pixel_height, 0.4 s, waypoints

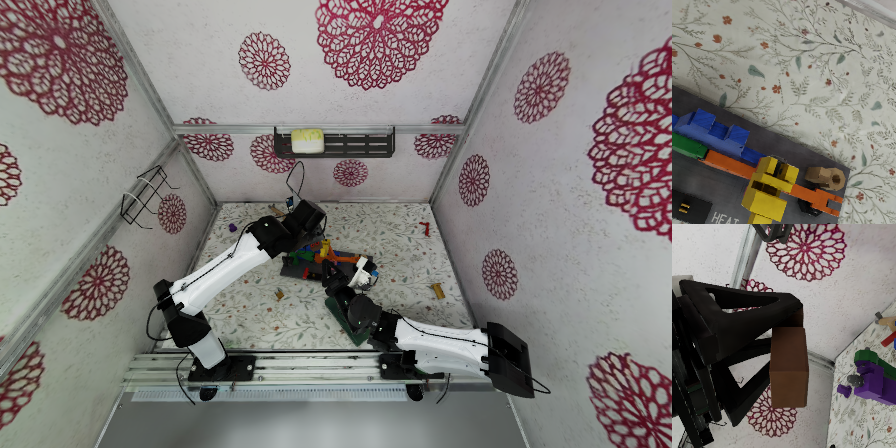R -22 593 335, -46 -5 89, 33 92 22, 35. L -74 586 452, 18 72 67, 91 -38 16, 34. Camera 887, 0 77 64, 100 0 0

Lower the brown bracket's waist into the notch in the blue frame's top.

R328267288500499498501 L313231304501500499466
